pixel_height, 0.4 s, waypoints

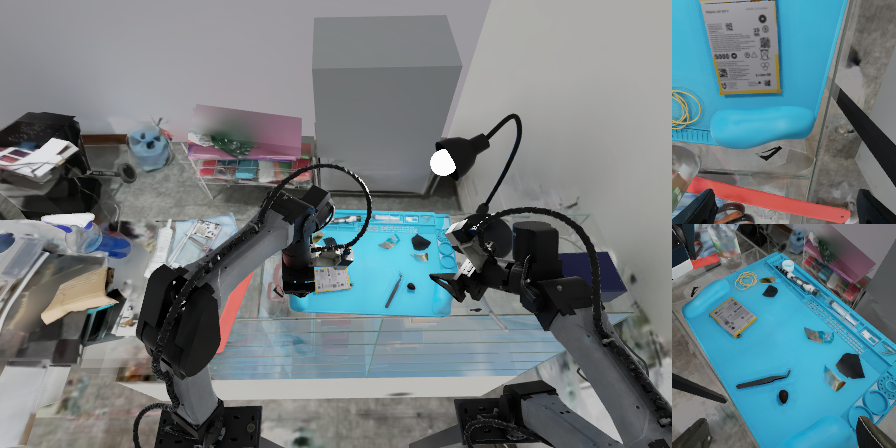R 220 692 358, -63 58 52, 64 1 77, 86. L -86 768 366, -2 100 0, 10 0 -100, 85. Camera 888, -1 84 55, 100 1 0

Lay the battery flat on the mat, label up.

R447263196500500500500 L298278124500501500501
